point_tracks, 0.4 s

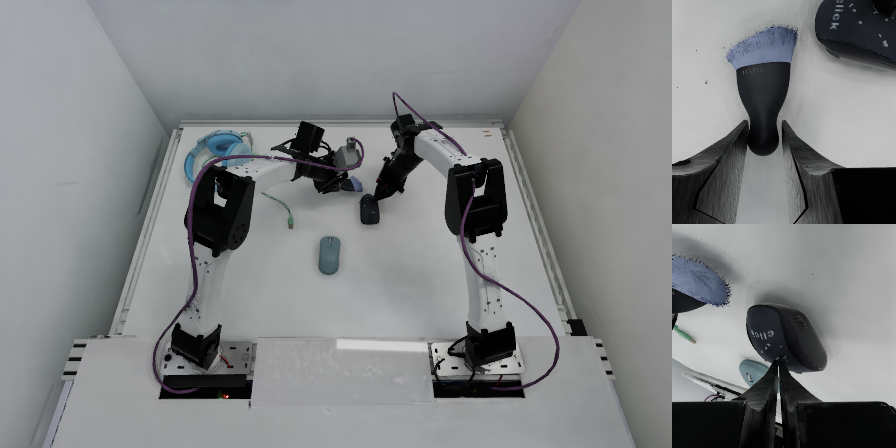R 110 -73 969, -44 46 77, 83 54 15, 0. L 4 -117 992, 68 11 73, 23 91 -36, 25. Camera 856, 0 -49 -87
0: (398.6, 174.5, 0.876)
1: (371.5, 196.7, 0.967)
2: (377.1, 200.5, 0.970)
10: (307.0, 175.4, 0.905)
11: (339.1, 191.0, 0.984)
12: (335.5, 177.6, 1.000)

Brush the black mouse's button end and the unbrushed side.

0: (397.8, 180.9, 0.895)
1: (374.3, 204.2, 0.988)
2: (380.2, 207.6, 0.989)
10: (308.0, 174.6, 0.902)
11: (338.9, 190.1, 0.982)
12: (337.9, 184.2, 0.990)
